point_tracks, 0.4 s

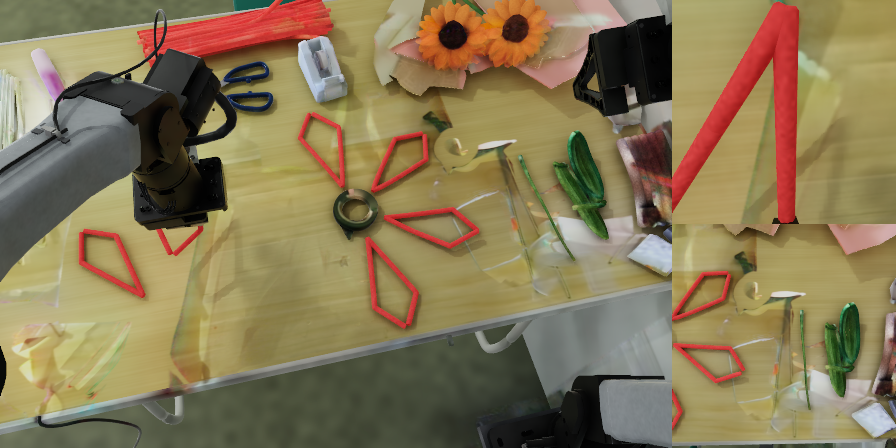R 274 -134 522, -12 0 99, 98 -19 12, 92. L -176 -8 713, 3 36 93, 98 -17 4, 2. Camera 703, 3 -46 -89
0: (736.1, 38.3, 0.403)
1: (573.8, 89.8, 0.515)
2: (683.9, 70.5, 0.528)
10: (169.4, 175.8, 0.601)
11: (206.7, 216.1, 0.714)
12: (189.5, 219.1, 0.713)

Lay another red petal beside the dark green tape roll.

0: (736.2, 38.5, 0.403)
1: (573.8, 89.7, 0.515)
2: (684.0, 70.5, 0.528)
10: (218.1, 189.7, 0.576)
11: (251.0, 229.6, 0.687)
12: (234.7, 229.2, 0.689)
